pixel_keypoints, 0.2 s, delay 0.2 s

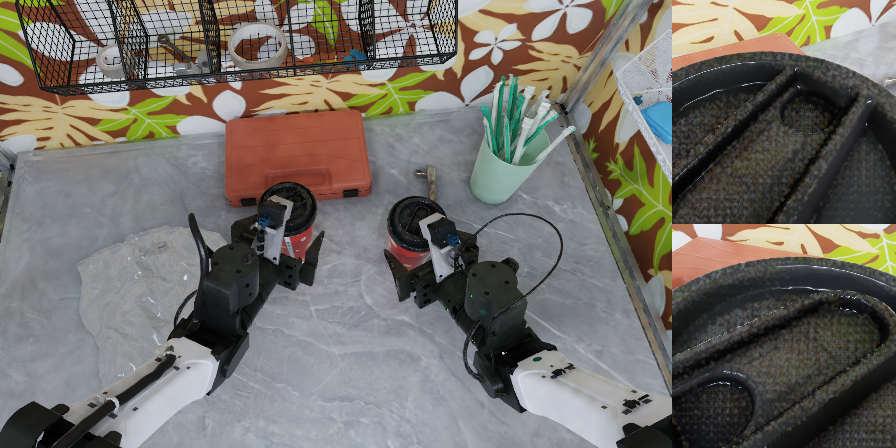R 124 31 746, -44 -61 66, 88 -42 20, 91. L -70 5 753, 38 -63 68, 92 36 -17, 91. Camera 799, 0 -44 -90

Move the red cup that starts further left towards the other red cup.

R621603502547544503604502502 L420581506486519507426485506
